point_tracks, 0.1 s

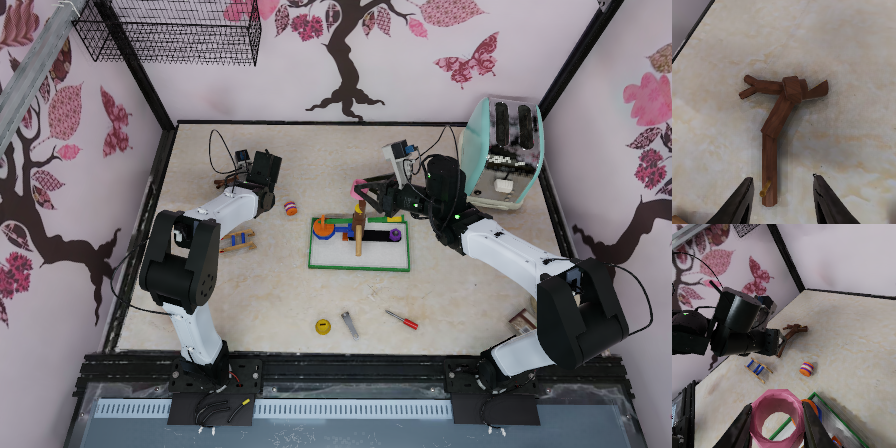R 61 -81 831, -87 -26 43, 50 -40 77, 35. L -237 -76 1009, -40 -11 91, 89 -26 37, 43. Camera 918, 0 -49 -87
0: (417.0, 199.3, 0.780)
1: (358.4, 190.7, 0.810)
2: (369.6, 182.5, 0.852)
10: (255.9, 197.6, 0.900)
11: (257.7, 192.5, 1.020)
12: (234.3, 198.2, 0.997)

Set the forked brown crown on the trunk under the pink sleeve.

0: (417.1, 202.5, 0.776)
1: (362.6, 189.9, 0.822)
2: (367.1, 185.4, 0.835)
10: (252.9, 201.0, 0.921)
11: (252.0, 198.0, 1.040)
12: (229.5, 203.4, 1.013)
